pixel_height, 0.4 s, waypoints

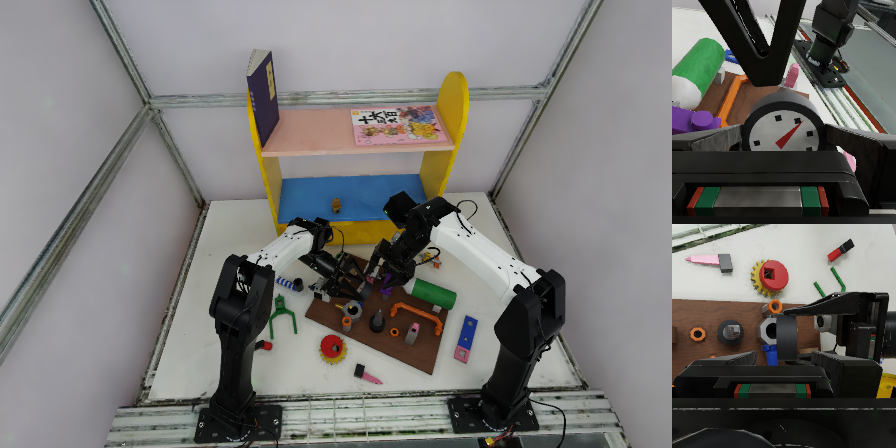R 92 680 397, -50 85 -15, -81 -39 44, 54. L 52 721 389, 81 41 -42, -33 -27 -90, 57. Camera 877, -1 76 65, 100 2 0

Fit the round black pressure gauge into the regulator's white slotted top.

R377279196500500500501 L361292149491499501488
